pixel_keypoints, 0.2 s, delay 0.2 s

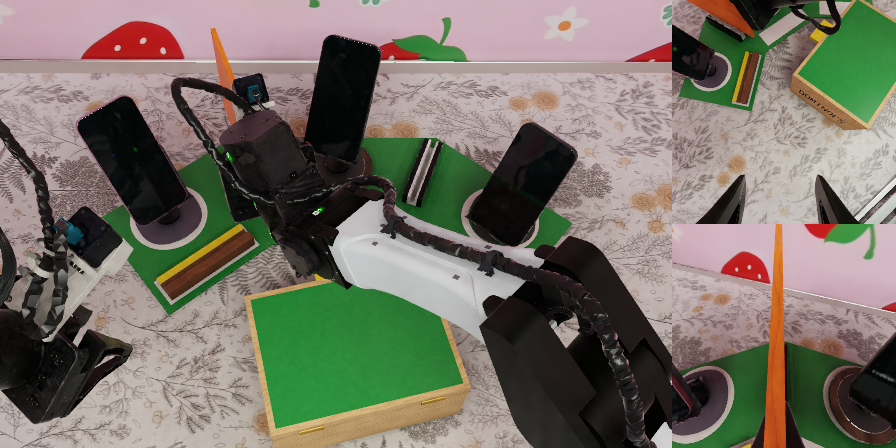R -94 -77 810, -31 -40 86, 94 -28 20, 6. L -203 96 584, 37 6 93, 77 54 -34, 51. Camera 759, 0 -53 -85

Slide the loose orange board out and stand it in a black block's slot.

R438453503407396502423390500 L145692500288704501238634499
